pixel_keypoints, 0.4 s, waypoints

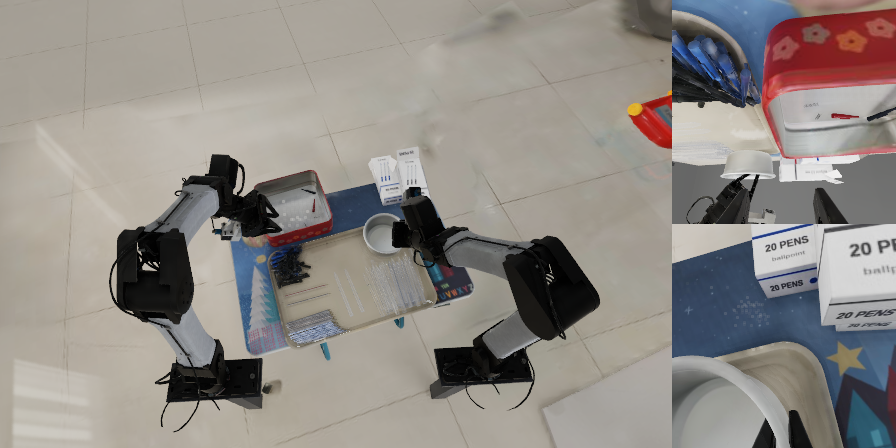R 176 13 1014, -17 -14 97, 98 0 18, 10. L -154 -5 965, 61 26 75, -23 -85 48, 42. Camera 941, -1 -51 -86

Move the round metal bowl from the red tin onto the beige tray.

R583516495561502496568502494 L403480503440484503444518496
